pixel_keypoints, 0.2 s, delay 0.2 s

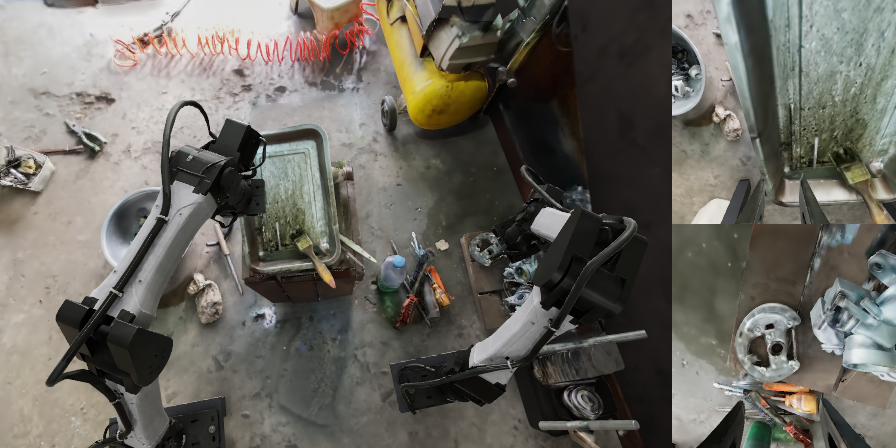R 445 55 950, 18 25 95, 40 86 -30, 52. L -183 -36 749, -1 14 99, 100 -5 2, 24. Camera 1156, 0 -32 -95

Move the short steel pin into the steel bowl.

R683516500663516499676548501 L423468533442484528424487527
